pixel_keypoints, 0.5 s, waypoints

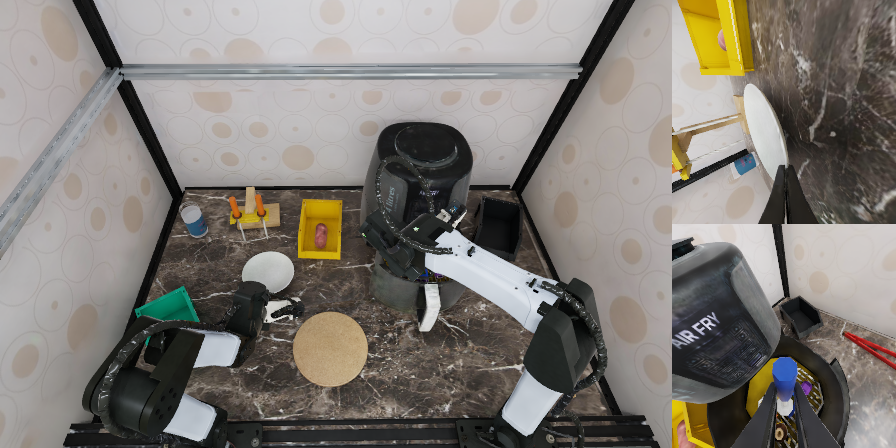R 227 30 802, 58 -20 79, 68 66 -33, 17. L -187 183 933, 1 -24 97, -2 97 24, 3. Camera 884, 1 -63 -78

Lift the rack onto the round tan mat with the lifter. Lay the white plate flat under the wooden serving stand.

R579545506598519501605527508 L412610556421585548420578550
